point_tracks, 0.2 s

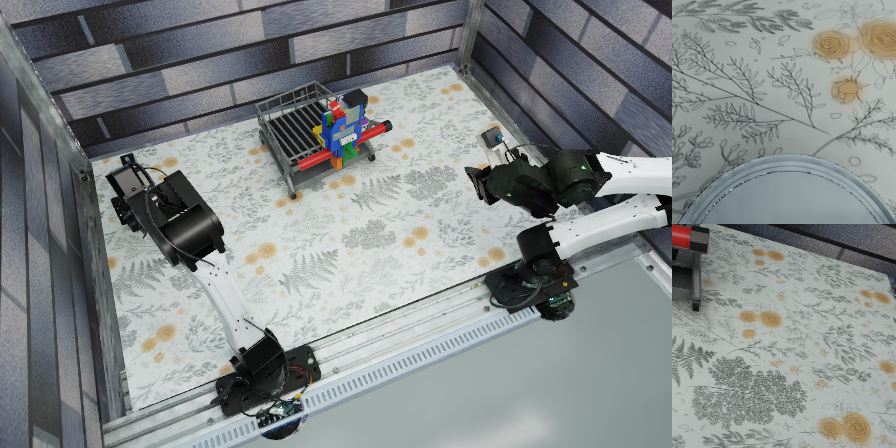R 301 -124 1004, -33 -47 82, 86 -51 5, 59. L -454 -61 1171, -33 -20 92, 91 -33 25, 90. Camera 955, 0 -59 -81
0: (518.3, 187.4, 0.906)
1: (465.3, 173.5, 1.002)
2: (497.7, 154.3, 1.006)
10: (145.8, 207.1, 1.060)
11: (170.3, 191.7, 1.185)
12: (124.1, 206.2, 1.157)

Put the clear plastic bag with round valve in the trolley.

0: (518.4, 187.4, 0.906)
1: (465.3, 173.5, 1.002)
2: (498.0, 154.2, 1.006)
10: (145.6, 207.0, 1.060)
11: (163.6, 194.1, 1.181)
12: (131.5, 204.3, 1.162)
